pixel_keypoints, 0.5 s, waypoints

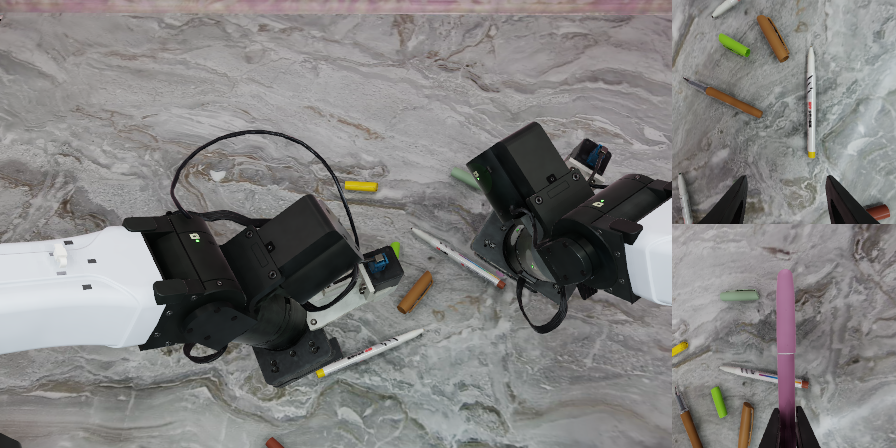R 188 26 736, 4 3 100, 84 54 -5, 10. L -25 103 692, 29 24 93, 39 85 -35, 55. Camera 724, -1 -54 -84

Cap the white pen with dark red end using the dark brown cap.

R697517550700529534712550528 L431700448490728474431663458
